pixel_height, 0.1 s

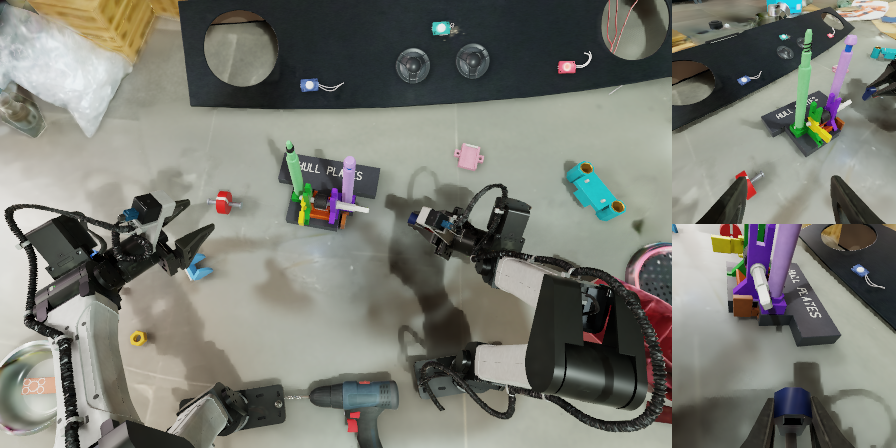R 171 760 254, -77 40 50, 42 -26 87, 24. L -237 604 208, 65 34 68, 72 1 -69, 59. Camera 829, 0 95 31, 100 0 0

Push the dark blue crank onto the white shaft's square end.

R396216078530470507476 L196217224500500500501
